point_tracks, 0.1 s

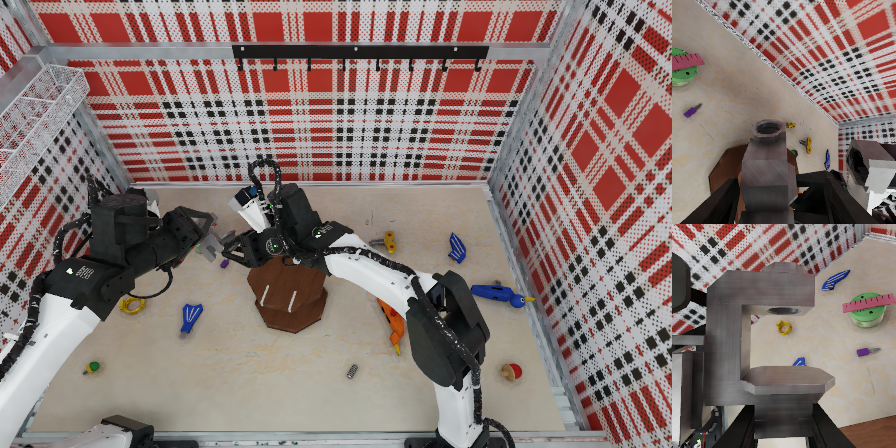R -212 51 782, -90 16 40, 34 -29 89, 31. L -262 7 738, 31 -29 90, 67 -61 -43, 57. Camera 876, 1 -64 -77
0: (281.4, 240.5, 0.735)
1: (223.7, 253.6, 0.760)
2: (238.3, 244.9, 0.805)
10: (152.4, 250.0, 0.630)
11: (209.7, 215.3, 0.722)
12: (188.8, 239.6, 0.755)

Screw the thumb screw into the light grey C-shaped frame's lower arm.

0: (282.3, 239.0, 0.728)
1: (228.5, 248.8, 0.767)
2: (234.3, 245.2, 0.785)
10: (154.7, 249.6, 0.634)
11: (211.1, 216.2, 0.728)
12: (190.2, 240.1, 0.759)
